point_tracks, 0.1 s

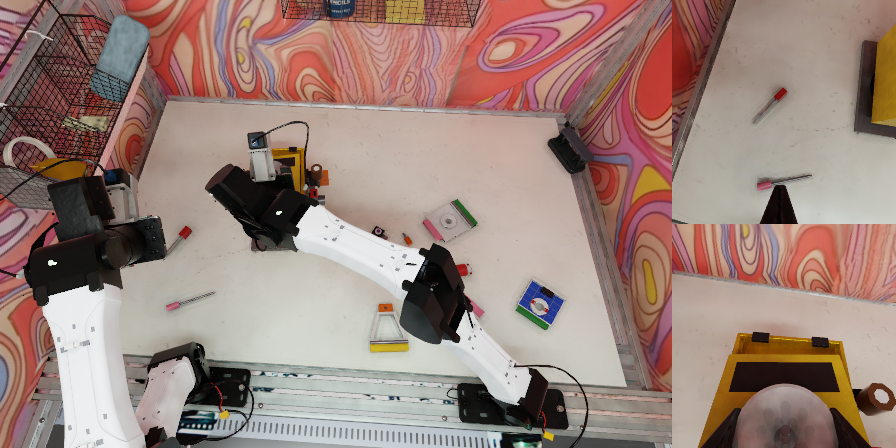R -130 -105 806, -4 -57 82, 99 -10 -2, 50. L -326 21 696, -11 -11 99, 98 -17 9, 0. Camera 853, 0 -48 -88
0: (264.9, 203.0, 0.707)
1: (253.9, 173.4, 0.806)
2: (288.5, 169.8, 0.805)
10: (118.0, 247.6, 0.578)
11: (153.1, 235.1, 0.697)
12: (141.2, 237.2, 0.695)

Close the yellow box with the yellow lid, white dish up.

0: (265.5, 201.5, 0.706)
1: (266.6, 168.1, 0.802)
2: (279.8, 167.2, 0.801)
10: (117.9, 247.6, 0.578)
11: (152.9, 235.1, 0.697)
12: (141.0, 237.2, 0.695)
